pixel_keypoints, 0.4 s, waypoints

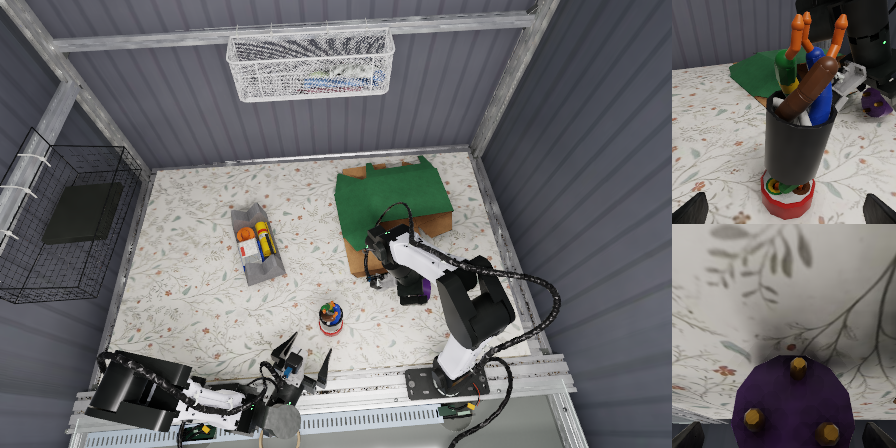R 229 171 952, 51 48 71, 7 -85 52, 88. L -57 283 823, 43 -72 55, 90 36 -24, 88. Camera 962, -1 -51 -86

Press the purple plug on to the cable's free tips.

R571573523588623525586572518 L451756502500697502456665503
